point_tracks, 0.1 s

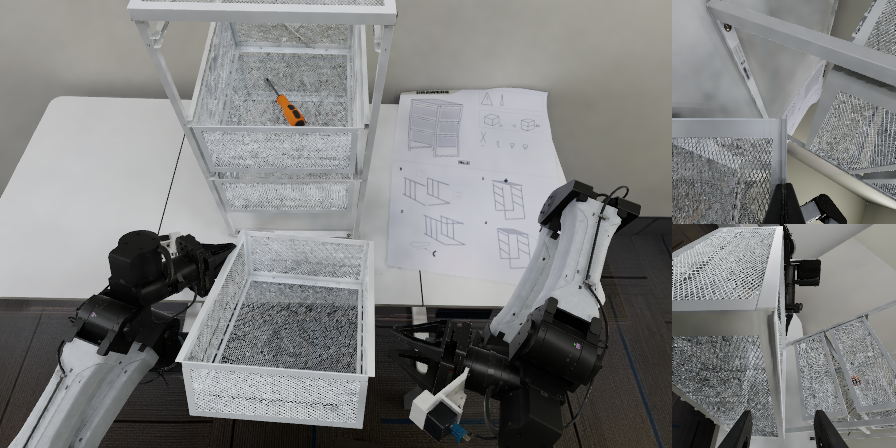R 91 173 578, -92 -23 32, 5 -88 -48, 44. L -203 47 769, 62 -34 71, 7 -87 -49, 3. Camera 828, 2 -50 -87
0: (485.7, 372.9, 0.539)
1: (396.4, 359.8, 0.593)
2: (401.9, 327.2, 0.563)
10: (172.9, 275.8, 0.684)
11: (229.4, 243.6, 0.764)
12: (230.0, 253.6, 0.775)

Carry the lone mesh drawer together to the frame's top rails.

0: (478.2, 377.9, 0.543)
1: (390.1, 363.6, 0.598)
2: (395.5, 331.8, 0.565)
10: (173.2, 277.4, 0.687)
11: (229.2, 246.6, 0.769)
12: (229.7, 255.5, 0.779)
